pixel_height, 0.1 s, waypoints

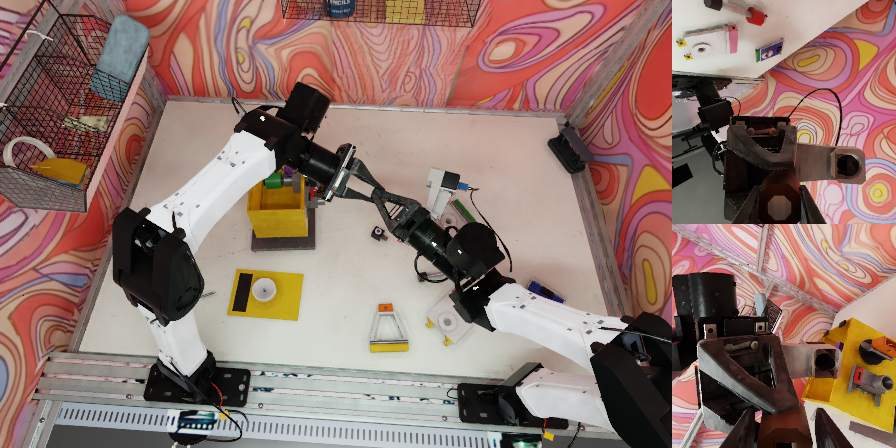R 76 602 382, -72 -9 69, 25 89 38, 36. L 67 596 387, 87 44 -24, 44 -44 78, 23. Camera 853, 0 88 48, 100 0 0

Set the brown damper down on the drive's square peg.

R380198251498499502500 L375194254500501500477
